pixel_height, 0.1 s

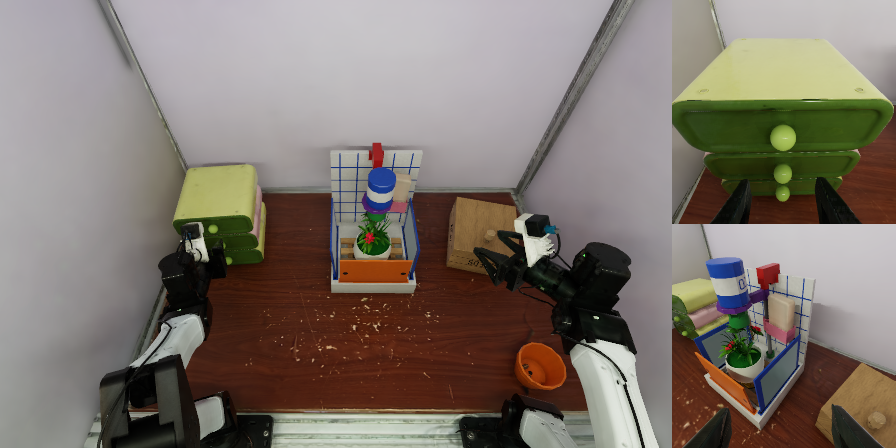R 311 577 414, -57 22 80, 82 1 58, 68. L -322 692 500, -7 27 96, 100 0 8, 45. Camera 883, -1 78 63, 100 1 0

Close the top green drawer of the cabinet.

done
